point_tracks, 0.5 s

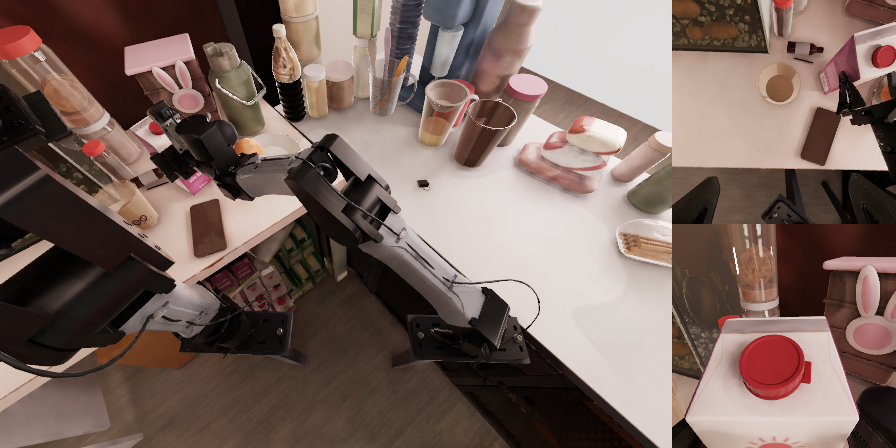R -372 -182 607, -82 -39 41, 55 -72 42, 92. L -414 -90 370, -24 16 96, 76 -58 28, 92. Camera 558, -4 -51 -86
0: (205.0, 159.4, 0.557)
1: (151.6, 159.5, 0.584)
2: (191.4, 129.8, 0.630)
10: (-68.6, 109.9, 0.255)
11: (78.7, 139.3, 0.386)
12: (-8.9, 181.0, 0.354)

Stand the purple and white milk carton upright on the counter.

0: (209.1, 168.1, 0.582)
1: (159.3, 169.4, 0.612)
2: (196.7, 140.2, 0.658)
10: (-68.3, 110.1, 0.255)
11: (78.8, 139.4, 0.386)
12: (-8.7, 181.1, 0.354)
